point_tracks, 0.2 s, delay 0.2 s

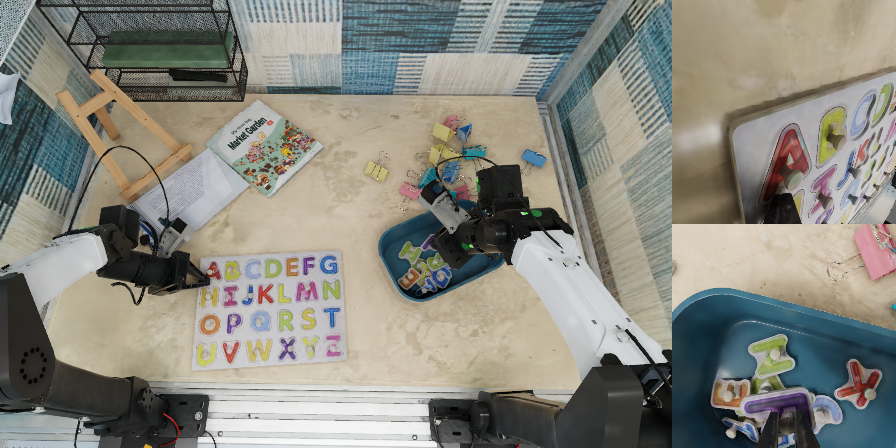R 196 34 742, -33 11 94, 76 -55 33, 8. L -273 117 794, 65 28 71, 76 -30 -58, 0. Camera 791, -1 -40 -92
0: (479.8, 236.4, 0.630)
1: (432.6, 245.6, 0.738)
2: (442.4, 237.3, 0.747)
10: (145.6, 269.1, 0.709)
11: (206.3, 279.8, 0.788)
12: (200.9, 281.8, 0.800)

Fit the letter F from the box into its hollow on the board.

0: (479.3, 236.7, 0.631)
1: (433.0, 244.9, 0.739)
2: (440.3, 238.8, 0.746)
10: (146.3, 272.1, 0.715)
11: (204.5, 284.3, 0.798)
12: (198.6, 286.4, 0.808)
